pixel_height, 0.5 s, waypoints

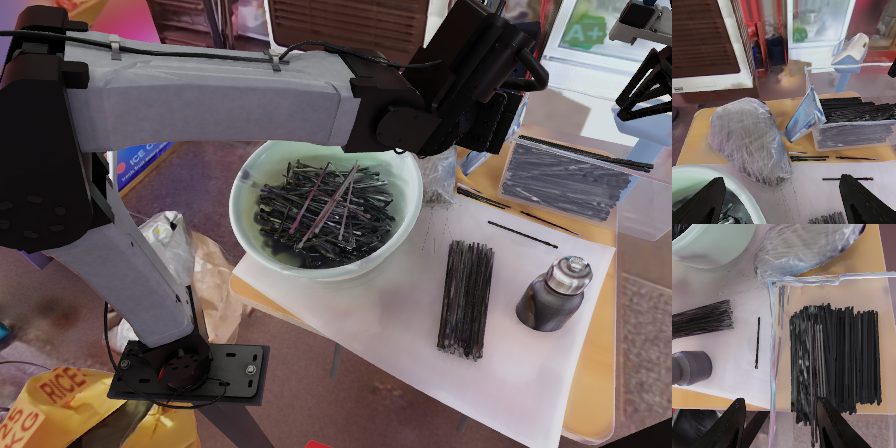R 411 353 498, -54 84 10, 45 18 88, 51. L 157 310 448, 42 44 79, 88 3 -48, 83. Camera 574, -2 78 63, 100 3 0

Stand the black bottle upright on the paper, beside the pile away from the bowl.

R627106221500500500499 L439070293502492495501
